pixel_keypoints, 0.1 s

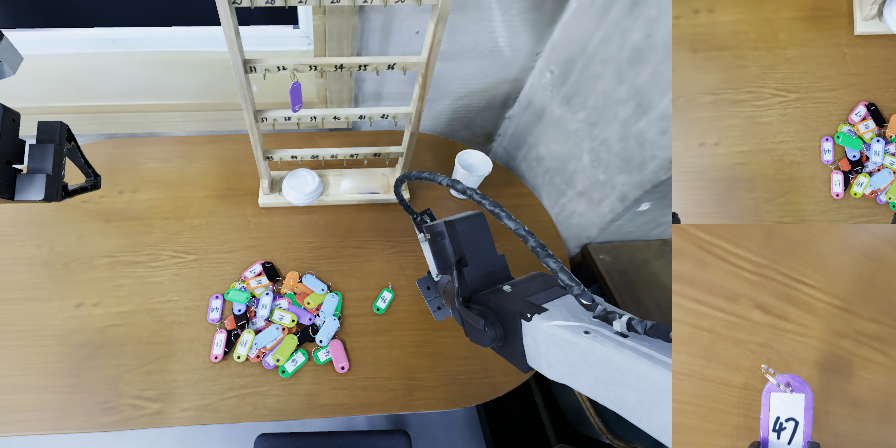R 183 83 548, 16 -2 99, 88 -46 -16, 21. L -276 -40 312, -2 12 99, 100 -1 2, 93. Camera 548, 1 -56 -83

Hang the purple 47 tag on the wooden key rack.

R607572504592529495613515482 L090359499267435500143436500
